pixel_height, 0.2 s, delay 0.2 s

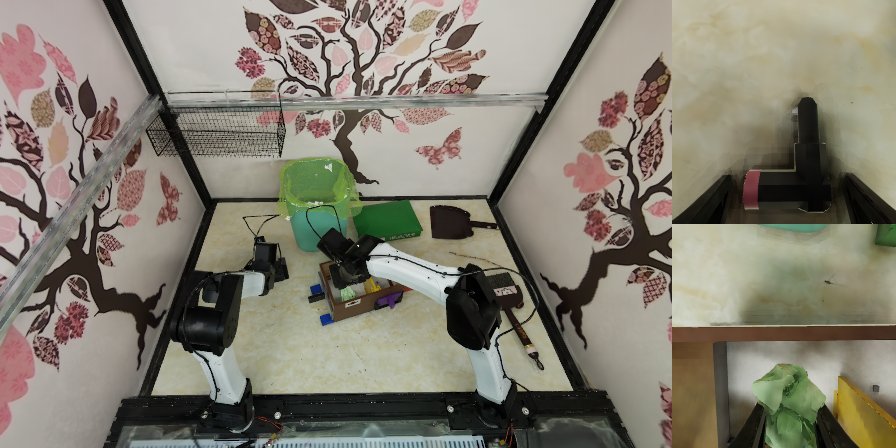R 21 786 456, -9 94 34, 95 -2 31, 34. L -238 873 538, -16 76 63, 97 1 24, 81. Camera 889, -1 76 64, 100 1 0

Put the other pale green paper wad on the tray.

R345279093502500503520 L268270016500500500501
